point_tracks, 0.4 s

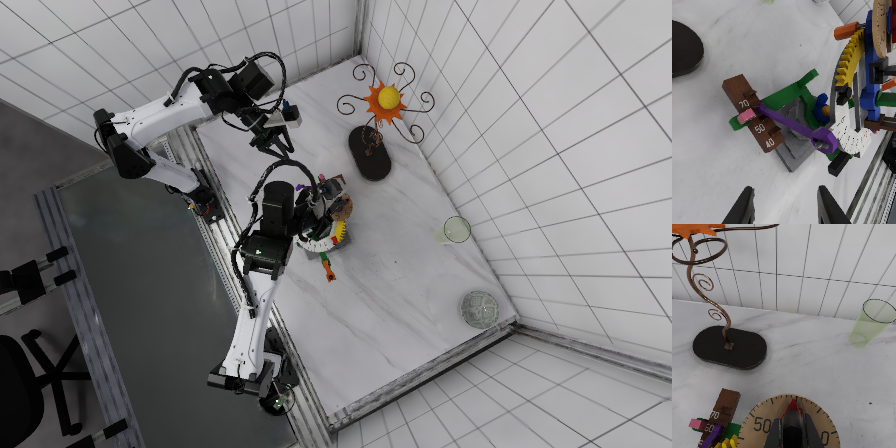R 7 -54 682, 74 -37 56, 55 81 -18, 12. L -136 -199 782, 62 61 50, -23 75 -62, 39. Camera 976, 0 -17 -98
0: (298.8, 219.9, 0.615)
1: (335.3, 196.7, 0.685)
2: (342.6, 207.3, 0.679)
10: (254.3, 118.2, 0.721)
11: (283.4, 158.9, 0.763)
12: (290.7, 146.4, 0.800)

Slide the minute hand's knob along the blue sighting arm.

0: (300.2, 223.5, 0.610)
1: (338.7, 202.3, 0.679)
2: (343.3, 209.0, 0.675)
10: (254.3, 118.2, 0.721)
11: (283.5, 158.8, 0.764)
12: (290.7, 146.4, 0.800)
